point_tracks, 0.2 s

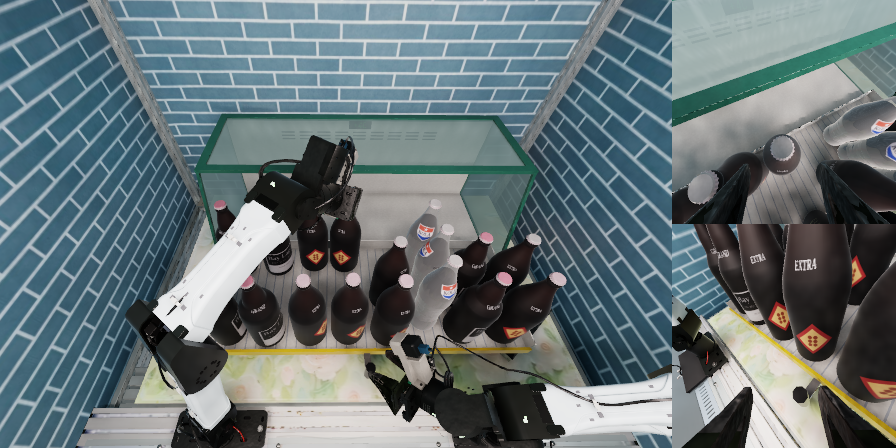R 94 288 574, -72 -16 67, 67 -38 63, 58. L 17 -62 638, 35 -11 93, 90 33 -30, 60. Camera 798, 1 -65 -76
0: (439.7, 399.9, 0.493)
1: (370.9, 379.9, 0.549)
2: (392.7, 352.9, 0.598)
10: (322.7, 198.1, 0.526)
11: (360.0, 202.1, 0.626)
12: (327.9, 191.4, 0.650)

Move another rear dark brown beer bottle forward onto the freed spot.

0: (437.3, 402.2, 0.508)
1: (371.7, 383.4, 0.569)
2: (392.7, 357.6, 0.615)
10: (322.7, 198.1, 0.526)
11: (359.9, 202.1, 0.626)
12: (328.0, 191.5, 0.650)
